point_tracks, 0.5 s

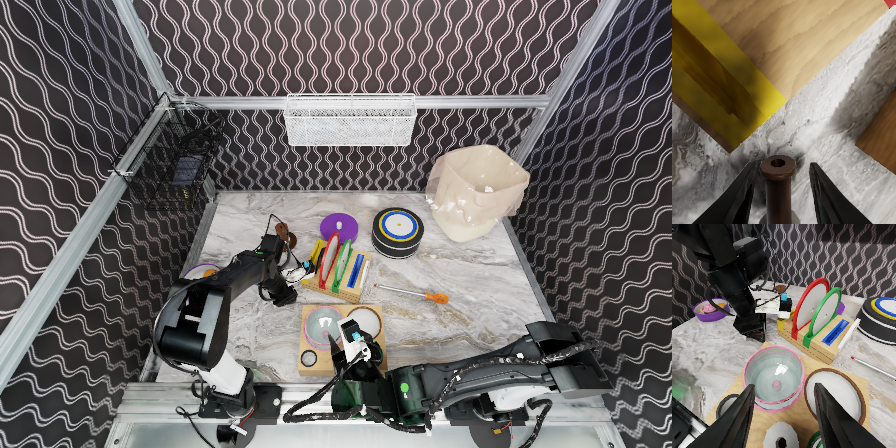R 15 257 694, -41 -43 80, 90 -33 28, 52. L -144 215 917, 24 51 83, 50 67 -56, 47. Camera 870, -1 -63 -77
0: (367.9, 378.8, 0.598)
1: (328.3, 341.7, 0.684)
2: (356.1, 328.1, 0.704)
10: (272.5, 280.5, 0.817)
11: (293.5, 303.3, 0.898)
12: (284.5, 285.8, 0.935)

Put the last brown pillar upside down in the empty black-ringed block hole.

0: (367.9, 378.8, 0.598)
1: (328.1, 341.7, 0.684)
2: (356.3, 328.0, 0.704)
10: (273.4, 280.9, 0.826)
11: (293.9, 303.6, 0.906)
12: (284.7, 285.9, 0.944)
